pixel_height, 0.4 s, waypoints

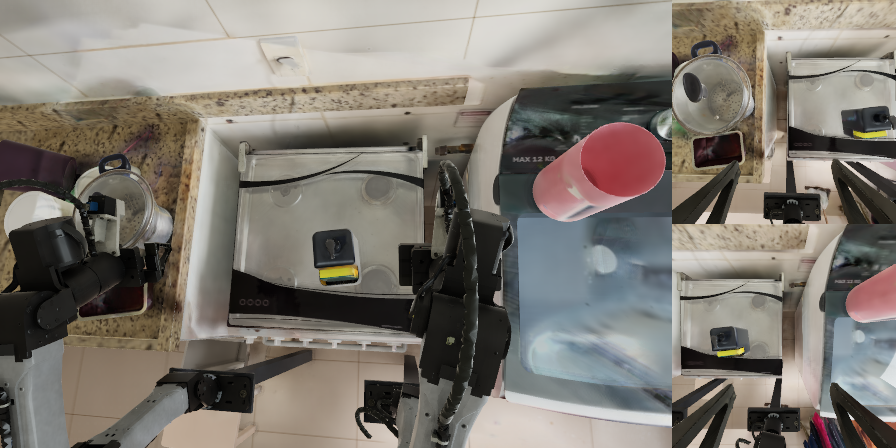R 64 620 100, 1 89 46, 100 0 -2, 93. L -458 638 122, -1 87 48, 100 2 -2, 93. Camera 937, -16 96 23, 99 16 0

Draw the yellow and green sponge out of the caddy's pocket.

L227265219525485494500
